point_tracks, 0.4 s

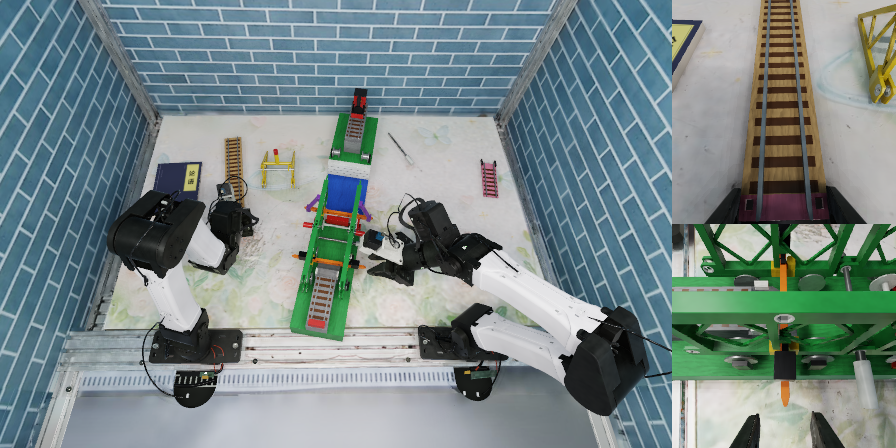R 86 93 828, -72 23 65, 17 -85 49, 32. L -281 -31 1015, -14 -46 88, 99 -11 10, 53. Camera 890, 2 -49 -87
0: (420.1, 256.0, 0.749)
1: (372.4, 275.8, 0.815)
2: (375.3, 254.8, 0.840)
10: (230.0, 233.7, 0.910)
11: (248.2, 211.3, 1.019)
12: (221.7, 214.2, 1.011)

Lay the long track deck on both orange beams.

0: (410.0, 257.3, 0.765)
1: (363.8, 276.7, 0.830)
2: (366.9, 255.9, 0.856)
10: (227.5, 232.5, 0.882)
11: (238.8, 211.9, 0.991)
12: (227.1, 213.1, 0.988)
